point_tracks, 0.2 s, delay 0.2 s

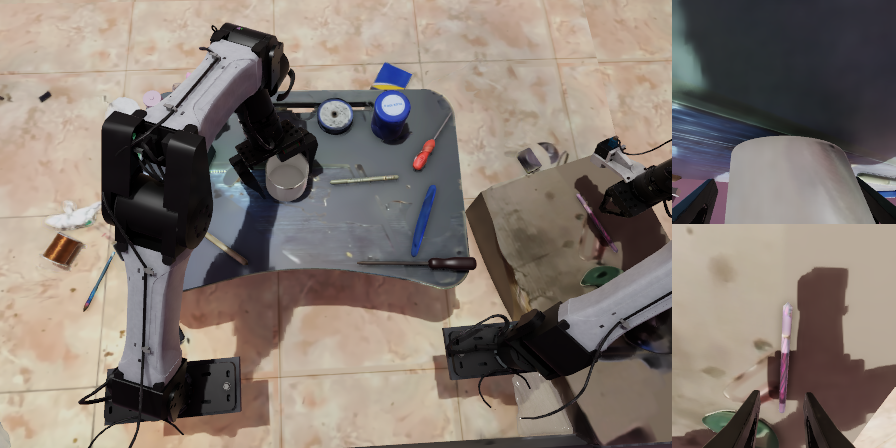R 567 -39 826, -3 27 96, 89 -43 15, 33. L -92 -80 723, 21 64 74, 84 -51 20, 94. Camera 966, 3 -26 -97
0: (658.4, 183.2, 0.710)
1: (601.6, 210.3, 0.822)
2: (621.7, 199.5, 0.830)
10: (261.8, 124.6, 0.635)
11: (311.8, 164.3, 0.735)
12: (257.1, 195.0, 0.712)

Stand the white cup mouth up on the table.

0: (658.4, 183.1, 0.710)
1: (601.6, 210.3, 0.822)
2: (621.7, 199.5, 0.830)
10: (261.7, 121.2, 0.627)
11: (312.2, 159.9, 0.729)
12: (256.9, 191.2, 0.708)
